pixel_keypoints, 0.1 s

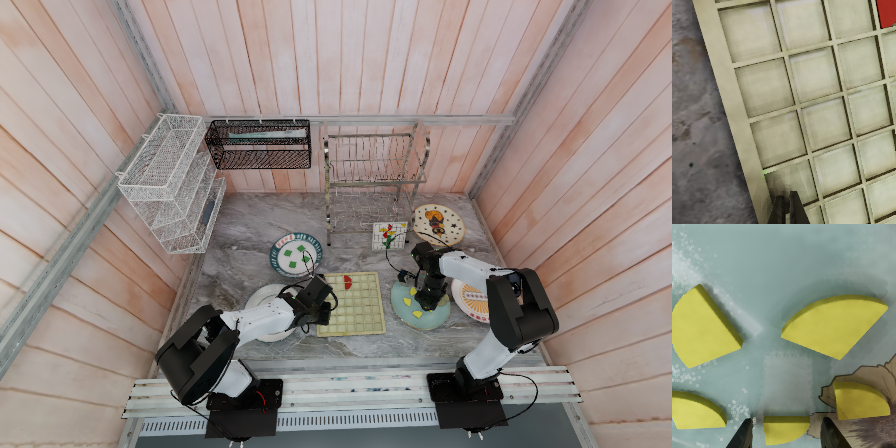R 306 266 906, 10 70 71, 64 -59 49, 37. L -47 288 886, 25 32 91, 96 4 -28, 3. Camera 892, 1 -62 -78

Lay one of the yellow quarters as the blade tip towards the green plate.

R598590492589626496595611491 L471636507484641506480640503
